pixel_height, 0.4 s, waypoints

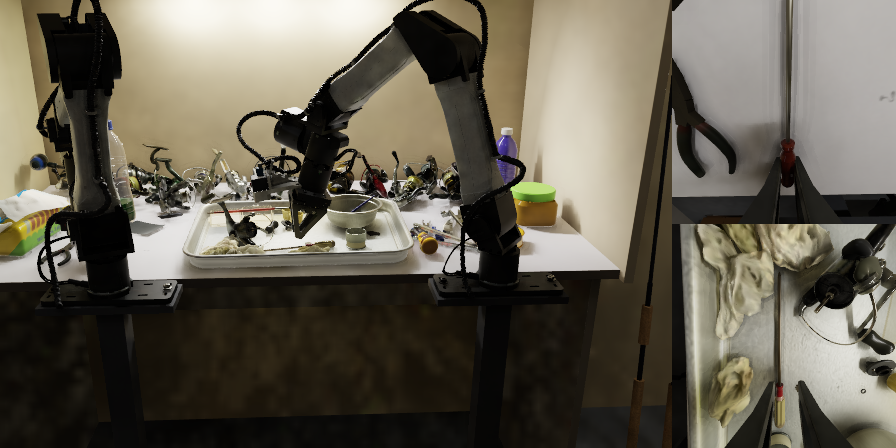R -73 428 1154, -29 96 -2, -19 -4 98, 24. L -444 455 1088, -1 100 2, 100 1 -3, 14. Camera 470, 0 34 94, 100 0 0

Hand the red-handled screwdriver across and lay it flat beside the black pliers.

R300245014494500493501 L095255017500500500521
